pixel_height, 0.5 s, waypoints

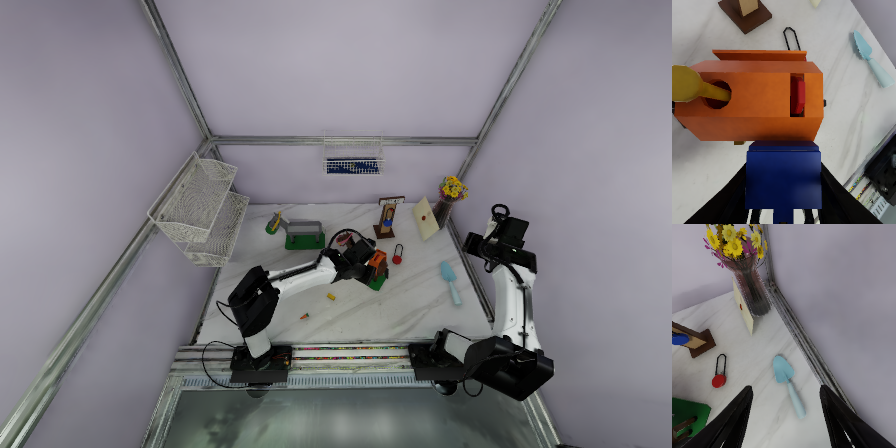R 500 628 423, 30 71 63, 90 0 -43, 66. L 120 755 387, 45 83 33, 79 -20 -58, 56. Camera 892, 1 77 63, 100 -1 0

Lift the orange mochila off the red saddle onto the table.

R479246264500500500501 L365266172508499506459
